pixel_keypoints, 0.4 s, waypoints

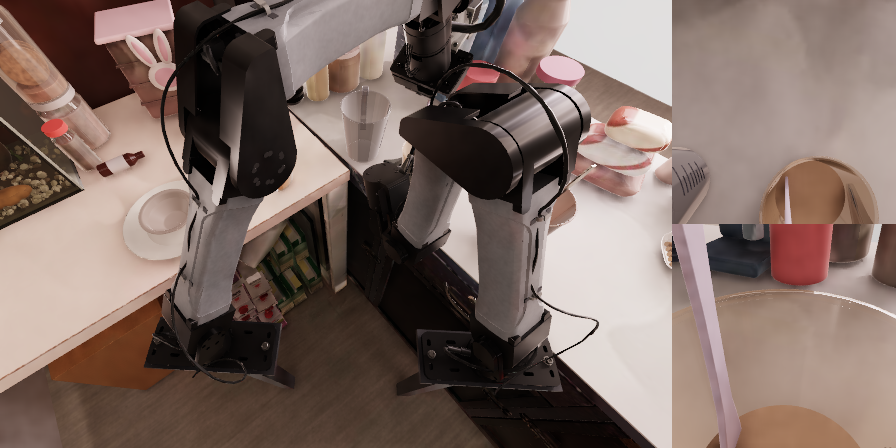R 174 -114 648, 48 -64 60, 88 40 -27, 78. L 166 -224 534, 33 13 94, 78 52 -34, 2. Camera 553, -2 -52 -86

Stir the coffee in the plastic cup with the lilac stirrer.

R562470498562406497603430501 L616258458621330465612324463
